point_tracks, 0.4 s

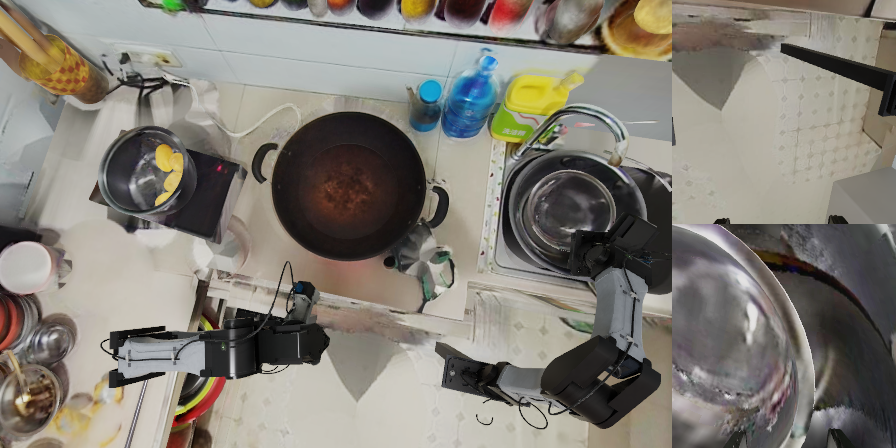R 587 59 933, 28 -9 96, -5 99 11, 38. L -40 241 799, 47 22 85, 87 2 -49, 42. Camera 1042, -10 -20 -98
0: (596.3, 256.8, 0.818)
1: (579.5, 236.4, 0.930)
2: (576.7, 260.1, 0.936)
10: (282.7, 342.5, 0.697)
11: (329.8, 342.5, 0.784)
12: (304.3, 337.4, 0.815)

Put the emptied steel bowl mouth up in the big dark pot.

0: (613.6, 260.2, 0.748)
1: (594.6, 232.9, 0.857)
2: (590.1, 264.3, 0.868)
10: (282.7, 342.4, 0.697)
11: (330.0, 342.5, 0.784)
12: (304.4, 337.4, 0.814)
